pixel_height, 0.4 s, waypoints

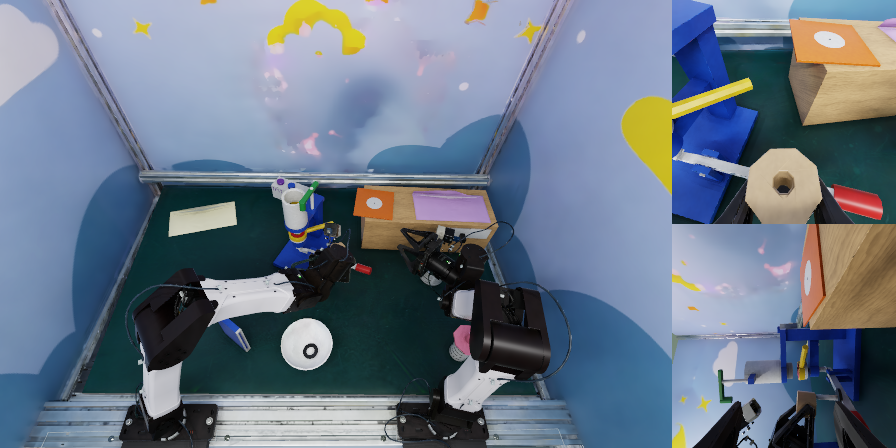R 195 697 520, -70 4 71, 2 100 -4, 66. L 20 738 503, 23 49 84, 97 -11 -21, 40. Camera 880, 2 77 63, 100 -2 0

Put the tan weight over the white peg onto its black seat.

R404241183500500500501 L339244159507497494488
